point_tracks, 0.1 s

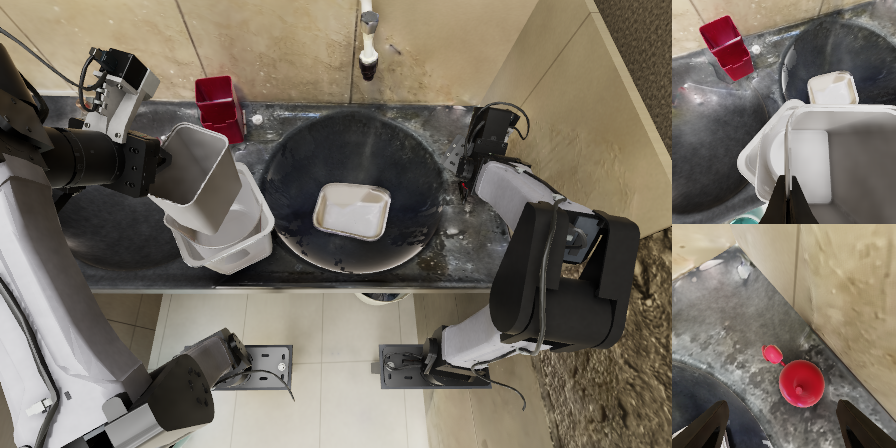R 307 -135 741, 37 -22 91, 80 57 -19, 79. L -236 -89 454, 23 -19 96, 94 31 -16, 2. Camera 701, 2 -40 -92
0: (475.2, 166.3, 0.632)
1: (455.2, 151.4, 0.750)
2: (494.4, 175.2, 0.731)
10: (75.9, 158.3, 0.339)
11: (168.8, 160.6, 0.452)
12: (155.0, 156.1, 0.456)

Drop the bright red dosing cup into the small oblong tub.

0: (474.6, 165.6, 0.644)
1: (458.0, 155.5, 0.765)
2: (495.1, 180.3, 0.740)
10: (74.3, 153.2, 0.342)
11: (165.8, 155.9, 0.455)
12: (153.3, 151.5, 0.458)
